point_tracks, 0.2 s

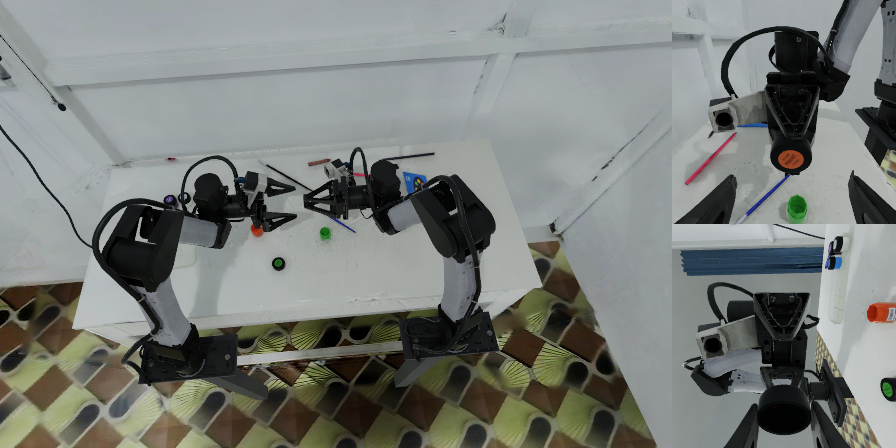R -61 -54 928, -100 9 -2, 3 49 87, 34. L -109 -52 927, 100 -7 2, 7 86 -50, 75. Camera 959, -2 -48 -88
0: (360.2, 197.2, 0.931)
1: (309.6, 195.3, 0.905)
2: (311.5, 207.5, 0.952)
10: (240.5, 205.8, 0.924)
11: (290.8, 219.3, 0.903)
12: (290.3, 186.2, 0.951)

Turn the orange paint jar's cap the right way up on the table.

0: (360.2, 197.1, 0.931)
1: (309.8, 196.5, 0.909)
2: (311.4, 206.4, 0.947)
10: (249.6, 205.7, 0.927)
11: (300.3, 218.8, 0.907)
12: (298.8, 185.5, 0.955)
